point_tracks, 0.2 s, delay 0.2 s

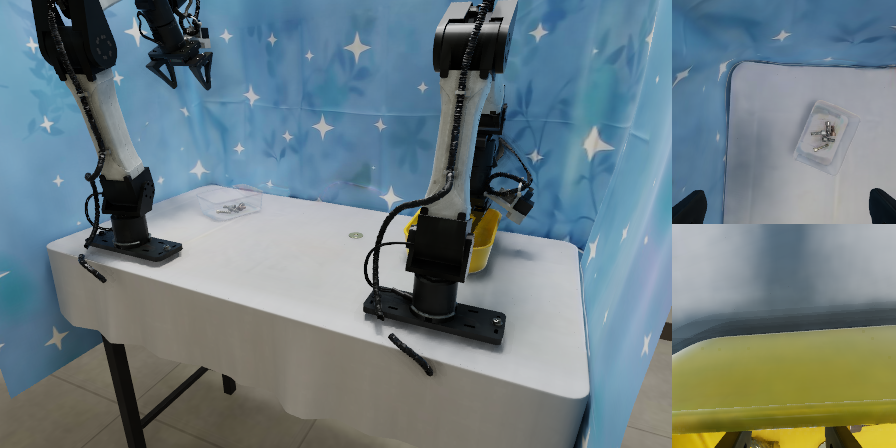R 275 16 891, -1 94 35, -49 30 -82, 43. L -342 -328 999, 17 68 72, 92 15 -35, 94. Camera 370, 0 -93 -37
0: (475.4, 175.3, 0.849)
1: (471.4, 226.8, 0.917)
2: (464.3, 236.4, 0.865)
10: (166.7, 32.4, 0.913)
11: (209.8, 84.5, 0.978)
12: (170.7, 83.0, 1.019)

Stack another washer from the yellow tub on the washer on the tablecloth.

0: (475.6, 181.3, 0.856)
1: (471.7, 231.6, 0.925)
2: (464.5, 241.6, 0.874)
10: (166.7, 32.4, 0.913)
11: (209.8, 84.4, 0.978)
12: (170.7, 83.0, 1.019)
